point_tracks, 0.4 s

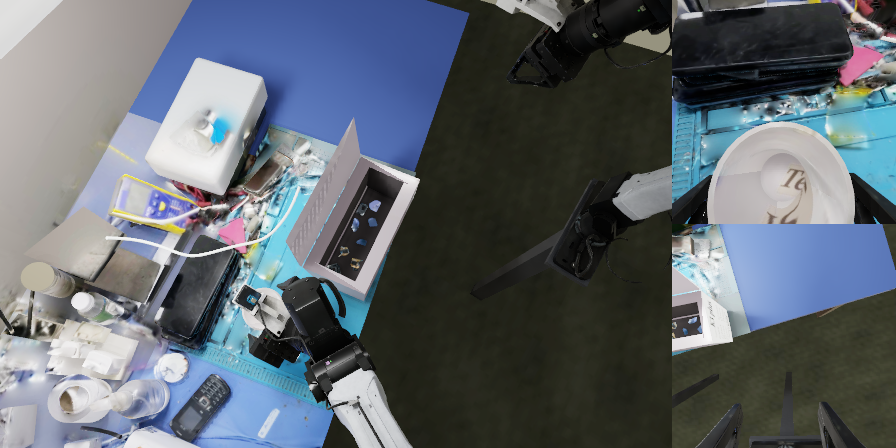R 275 -234 676, -37 8 93, 59 -75 30, 56. L -116 153 802, -62 -11 78, 49 -83 27, 93. Camera 867, 0 -30 -95
0: (597.8, 24.0, 0.565)
1: (512.0, 80.5, 0.665)
2: (536.6, 46.6, 0.688)
10: (308.1, 332.7, 0.708)
11: (285.6, 284.2, 0.817)
12: (251.0, 342.2, 0.786)

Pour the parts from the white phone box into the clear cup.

0: (548.3, 57.5, 0.588)
1: (475.3, 106.4, 0.692)
2: (511.8, 87.1, 0.713)
10: (325.6, 345.3, 0.653)
11: (299.7, 290.2, 0.761)
12: (261.2, 352.3, 0.730)
